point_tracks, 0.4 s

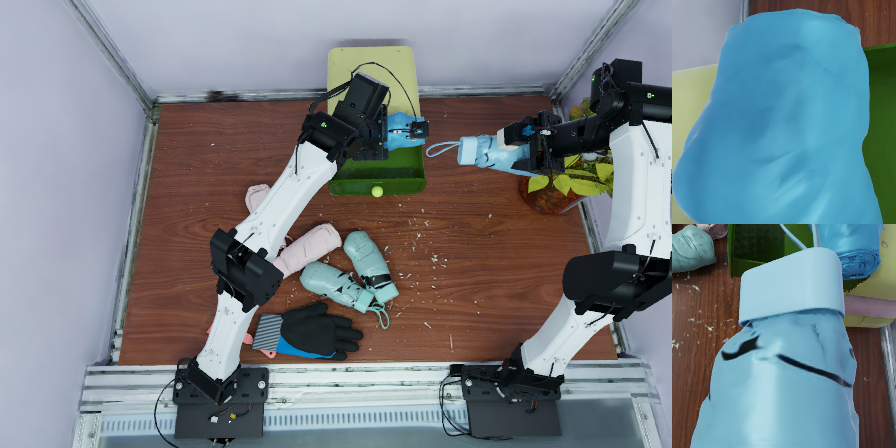R 325 -134 753, -60 8 80, 0 -100 9, 45. L 95 -190 829, 43 -22 87, 5 97 23, 54. Camera 927, -2 -35 -93
0: (575.5, 138.0, 0.658)
1: (507.9, 170.3, 0.750)
2: (506.5, 137.1, 0.756)
10: (359.7, 134.5, 0.724)
11: (381.9, 150.8, 0.837)
12: (381.0, 114.7, 0.820)

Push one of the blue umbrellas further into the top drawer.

0: (575.5, 137.9, 0.658)
1: (507.5, 163.2, 0.751)
2: (506.7, 144.0, 0.755)
10: (357.2, 145.1, 0.737)
11: (373.7, 167.2, 0.856)
12: (373.9, 123.3, 0.839)
